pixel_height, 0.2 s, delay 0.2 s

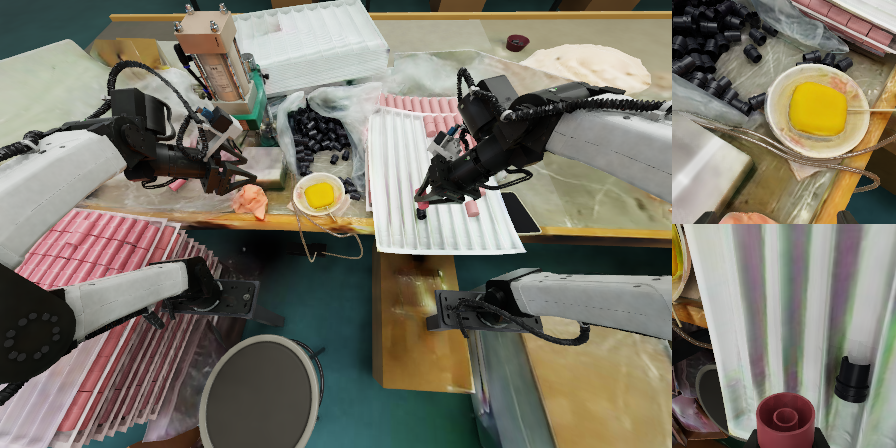R 174 425 278, -45 89 6, 89 45 -1, 22. L -207 399 344, 70 61 37, 50 -6 -86, 58. Camera 555, -2 89 46, 100 3 0

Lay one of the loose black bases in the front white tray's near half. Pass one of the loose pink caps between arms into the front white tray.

R445201135501501477490 L224172144488490508494
